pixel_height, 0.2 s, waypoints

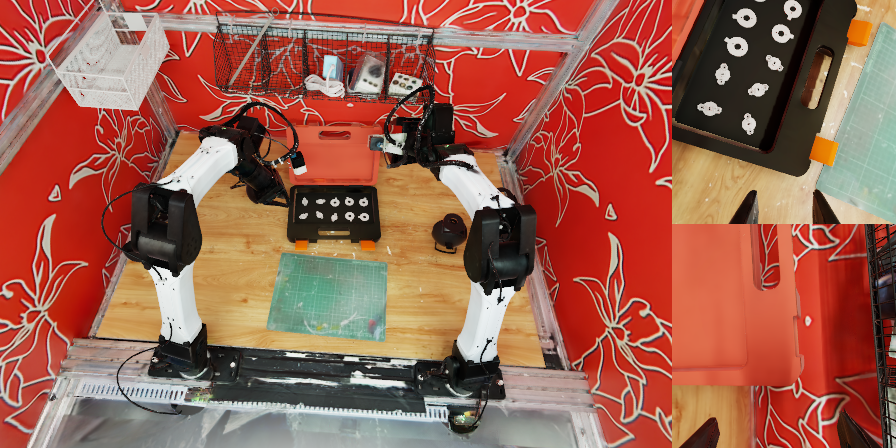R 162 673 701, -46 50 74, 5 -81 58, 68. L -116 755 554, 52 86 1, 33 -18 -93, 32. Camera 897, 2 84 54, 100 -2 0

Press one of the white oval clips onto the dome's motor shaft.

R392139230500500500501 L303188121516494501501
